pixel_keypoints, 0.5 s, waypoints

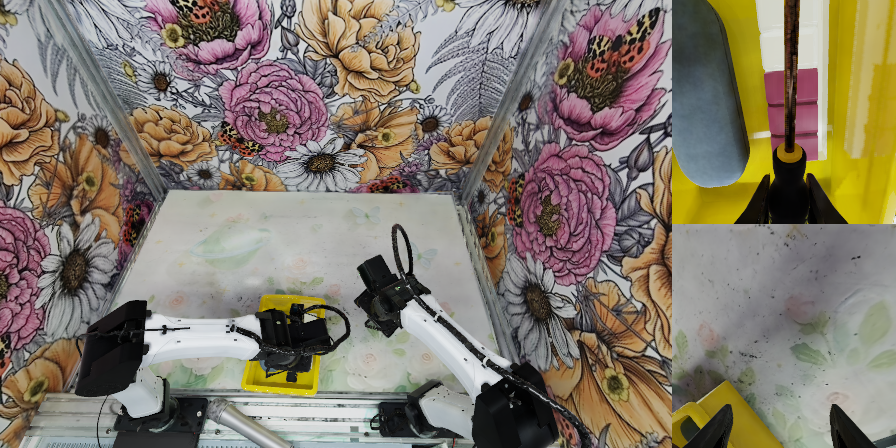R 100 227 828, -8 36 93, 69 69 -21, 68. L -102 334 800, 4 49 87, 99 8 -9, 26. Camera 895, 1 -64 -77

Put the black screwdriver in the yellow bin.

R549623500527614499550649501 L452692510465701512453699509
